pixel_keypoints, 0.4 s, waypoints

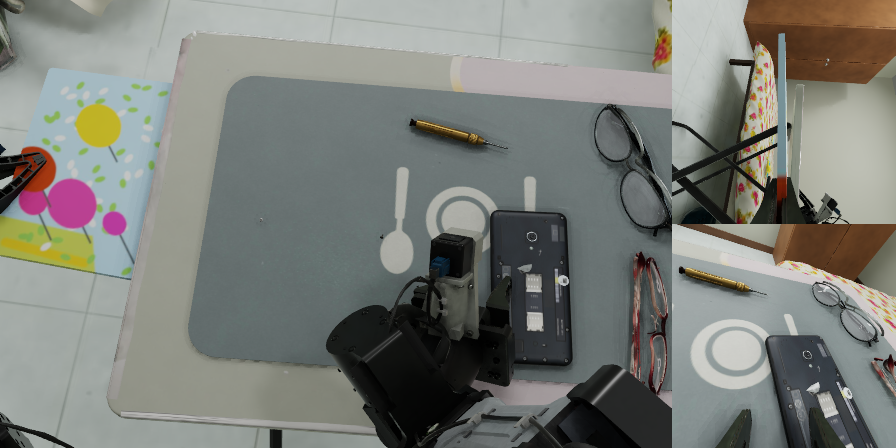R 139 57 875, 43 -60 68, 89 16 -42, 41. L -314 -62 970, 80 -54 27, 1 -45 -89, 5. Camera 860, 0 -36 -93

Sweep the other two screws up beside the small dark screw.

R568691517583556518647572516 L117502498198402497203416493
